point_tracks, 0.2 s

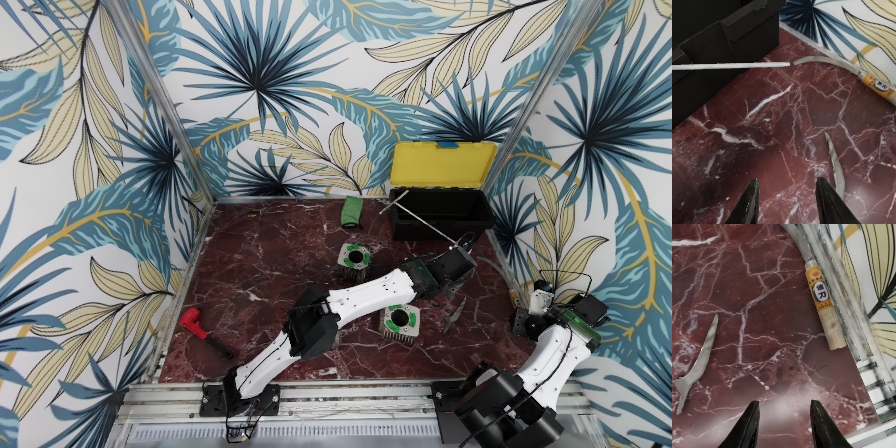R 500 266 760, 15 19 97, 94 27 -20, 36. L 318 135 795, 54 0 84, 69 57 -45, 37. Camera 880, 1 -62 -78
0: (545.2, 329.6, 0.644)
1: (509.0, 318.2, 0.766)
2: (531.2, 325.3, 0.755)
10: (438.1, 278.1, 0.694)
11: (456.8, 278.0, 0.782)
12: (439.3, 265.0, 0.807)

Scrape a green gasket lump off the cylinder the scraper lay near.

0: (545.2, 329.6, 0.644)
1: (508.9, 318.2, 0.766)
2: (531.2, 325.3, 0.755)
10: (445.4, 287.7, 0.705)
11: (463.4, 284.6, 0.793)
12: (445.5, 272.0, 0.818)
